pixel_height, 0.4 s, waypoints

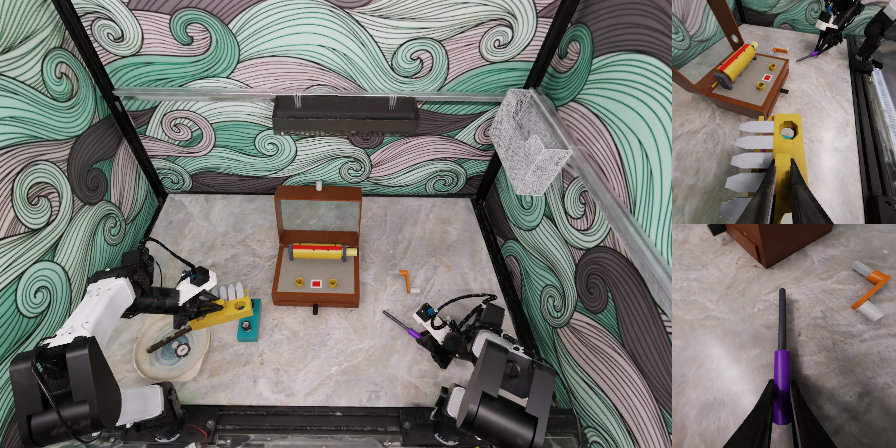R 231 874 371, -53 72 45, 65 1 76, 15. L -271 744 396, 79 56 24, 29 -1 -96, 14. Camera 900, 1 75 66, 100 -1 0

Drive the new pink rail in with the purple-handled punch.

R421340018501500500519 L217305156500500500486
